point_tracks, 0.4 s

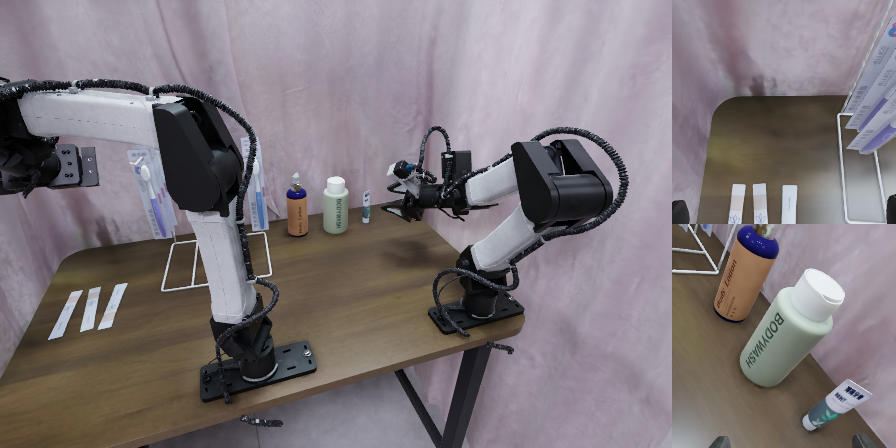R 134 -66 929, -81 -1 58, 34 -82 47, 56. L -489 -83 661, -27 9 96, 95 -14 28, 94. Camera 559, 0 -86 -50
0: (434.8, 196.4, 0.859)
1: (384.6, 210.1, 0.911)
2: (393.0, 186.5, 0.947)
10: (29.2, 160.8, 0.546)
11: (100.2, 174.5, 0.677)
12: (26.9, 181.0, 0.645)

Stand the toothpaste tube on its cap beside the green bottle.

0: (435.0, 195.8, 0.858)
1: (384.7, 209.3, 0.910)
2: (393.0, 185.7, 0.946)
10: (29.2, 160.7, 0.546)
11: (100.3, 174.4, 0.677)
12: (26.9, 180.9, 0.644)
